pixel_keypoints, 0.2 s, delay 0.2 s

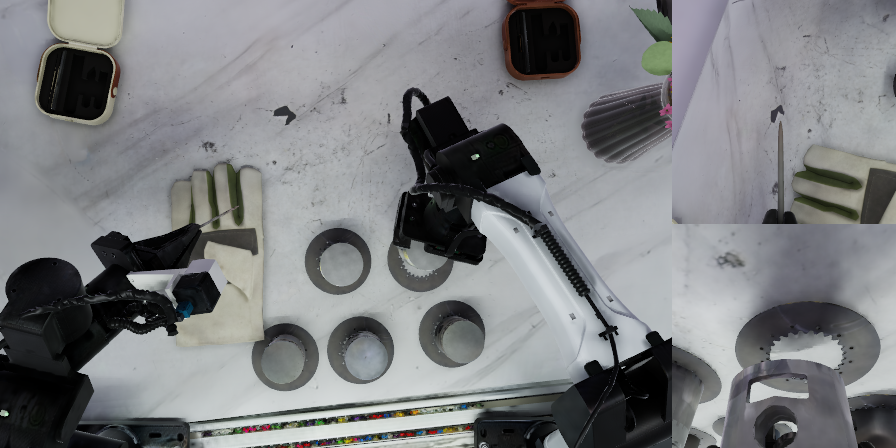R 119 30 791, -15 39 91, 97 24 6, 59. L -165 12 669, 56 -59 58, 32 80 50, 2. Camera 865, 2 -5 -100

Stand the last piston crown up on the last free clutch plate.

R619486512580541511607551505 L272622500358526498351508502
